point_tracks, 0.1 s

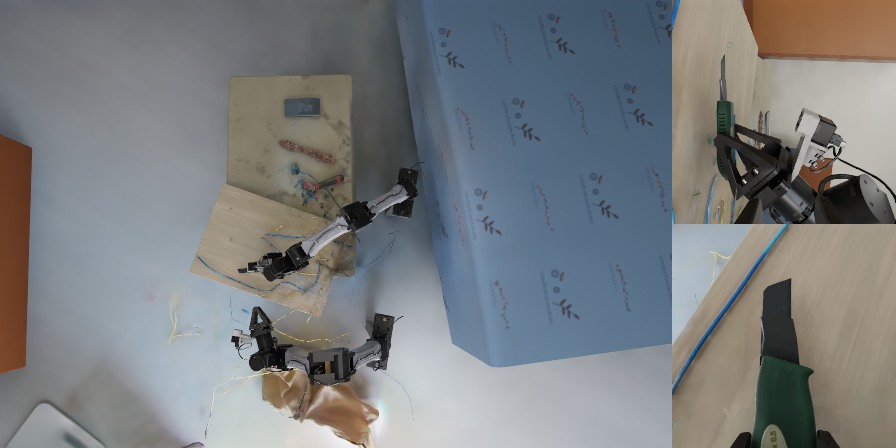R -289 175 1437, -70 17 70, -9 -98 15, 36. L -293 319 1327, -31 -93 21, -5 -21 -98, 31. Camera 1496, 0 -14 -99
0: (281.3, 264.9, 1.353)
1: (264.1, 274.7, 1.433)
2: (263.2, 260.6, 1.441)
10: (265.3, 342.8, 1.302)
11: (254.9, 310.5, 1.303)
12: (258.5, 310.2, 1.352)

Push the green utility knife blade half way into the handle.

0: (282.1, 265.5, 1.383)
1: (265.3, 270.1, 1.467)
2: (265.0, 265.2, 1.470)
10: (268.1, 341.8, 1.297)
11: (258.9, 309.0, 1.299)
12: (262.6, 308.7, 1.348)
